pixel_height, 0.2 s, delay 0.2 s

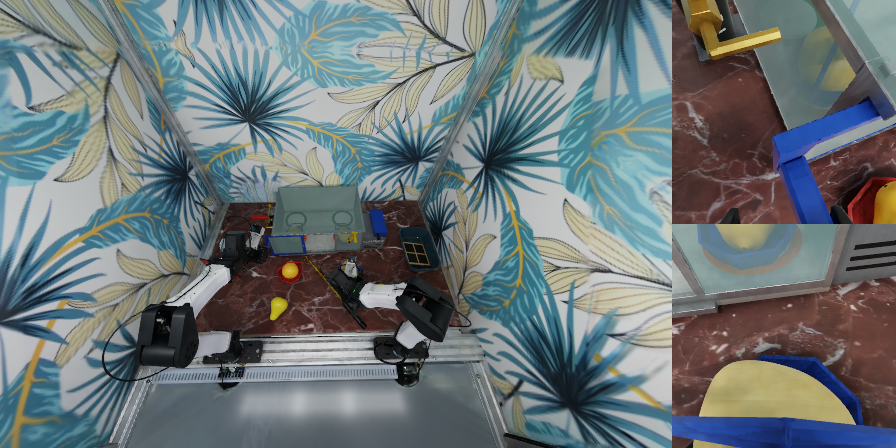R 87 869 394, 9 61 78, 99 0 -11, 66. L -284 795 463, 26 69 67, 95 -6 -31, 48. Camera 923, 2 80 60, 100 -3 0

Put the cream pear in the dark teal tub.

R350273065500500500460 L266250127500499502501
